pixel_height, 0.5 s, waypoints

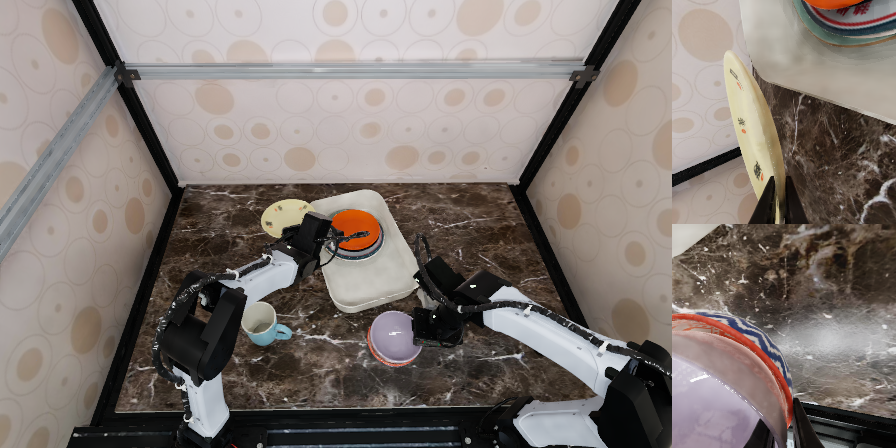R 189 791 304, -27 96 1, 96 27 -5, 13. L -103 767 572, -25 58 78, 15 81 -56, 7. Camera 894, 1 78 62, 100 -1 0

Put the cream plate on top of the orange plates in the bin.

R417339112501499504487 L328232146505511499493
